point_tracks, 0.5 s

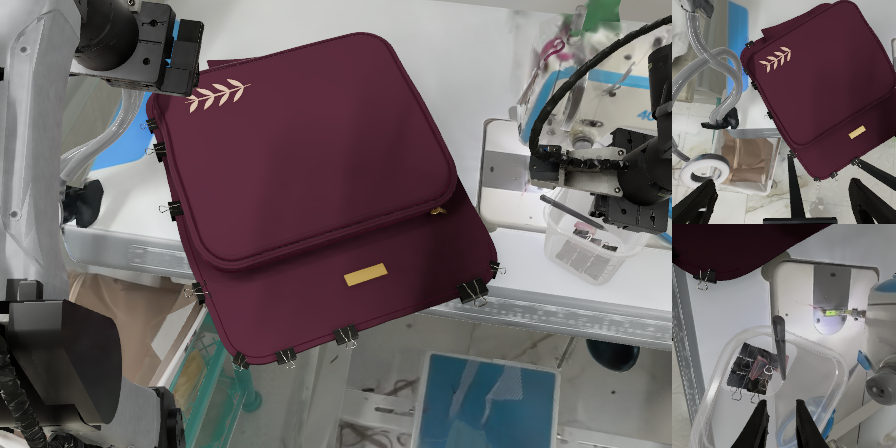R 294 -25 893, -16 23 96, 17 -95 26, 21. L -174 -137 713, 8 11 99, 98 15 -10, 93. Camera 821, 0 -58 -82
0: (658.8, 169.7, 0.778)
1: (598.2, 219.5, 0.888)
2: (601.5, 184.5, 0.898)
10: (87.1, 21.3, 0.594)
11: (201.6, 78.0, 0.708)
12: (79.5, 61.3, 0.719)

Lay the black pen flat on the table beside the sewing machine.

0: (654.5, 173.2, 0.781)
1: (593.3, 222.6, 0.891)
2: (595.5, 188.1, 0.901)
